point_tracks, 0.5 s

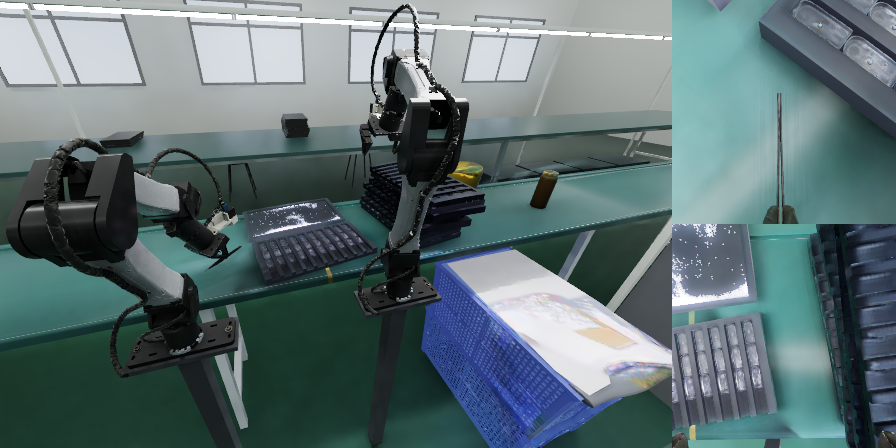R 129 -215 785, -14 55 82, 96 -12 25, 93. L -315 87 753, 23 51 83, 90 21 -38, 4. Camera 509, 0 -87 -50
0: (392.8, 114.5, 0.687)
1: (361.8, 151.8, 0.771)
2: (397.3, 149.8, 0.799)
10: (195.8, 234.5, 0.654)
11: (227.3, 255.9, 0.749)
12: (221.2, 253.8, 0.758)

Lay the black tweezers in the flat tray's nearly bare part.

10: (214.2, 225.7, 0.686)
11: (241.6, 246.8, 0.782)
12: (236.4, 245.3, 0.789)
